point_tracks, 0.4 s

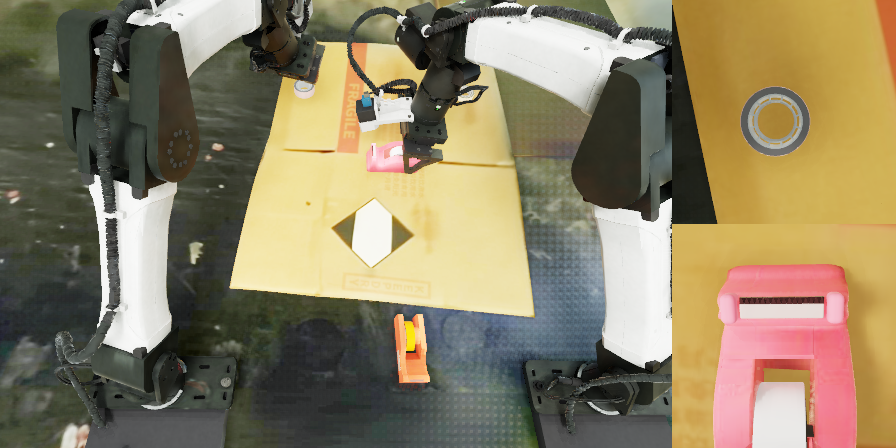R 132 -139 673, -17 48 86, 2 -87 49, 90. L -77 -289 696, 14 0 99, 95 27 -13, 77. Camera 596, 2 -46 -89
0: (434.0, 97.9, 0.569)
1: (409.9, 172.4, 0.646)
2: (405.4, 126.2, 0.700)
10: (276.4, 40.7, 0.577)
11: (319.5, 77.2, 0.689)
12: (271.6, 66.5, 0.702)

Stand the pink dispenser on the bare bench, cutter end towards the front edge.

0: (429.8, 101.7, 0.575)
1: (401.2, 172.4, 0.656)
2: (397.5, 124.3, 0.703)
10: (276.3, 40.7, 0.577)
11: (319.7, 77.2, 0.689)
12: (271.4, 66.4, 0.702)
